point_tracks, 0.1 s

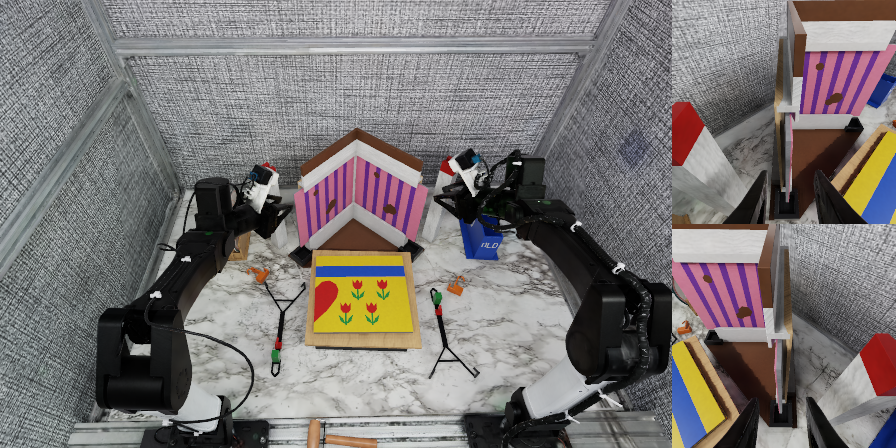R 250 -68 853, -67 -19 72, 67 -57 48, 36. L -124 -44 846, 64 -32 70, 74 50 -45, 35. Camera 873, 0 -65 -76
0: (494.2, 202.2, 0.767)
1: (437.1, 201.2, 0.840)
2: (449.7, 188.4, 0.866)
10: (239.6, 221.0, 0.762)
11: (290.5, 210.5, 0.834)
12: (274.5, 199.3, 0.858)

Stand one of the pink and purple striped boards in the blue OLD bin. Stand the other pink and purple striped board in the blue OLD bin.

0: (493.0, 201.5, 0.766)
1: (435.8, 200.1, 0.838)
2: (448.1, 187.7, 0.864)
10: (240.2, 220.2, 0.761)
11: (290.8, 208.9, 0.833)
12: (275.1, 197.6, 0.856)
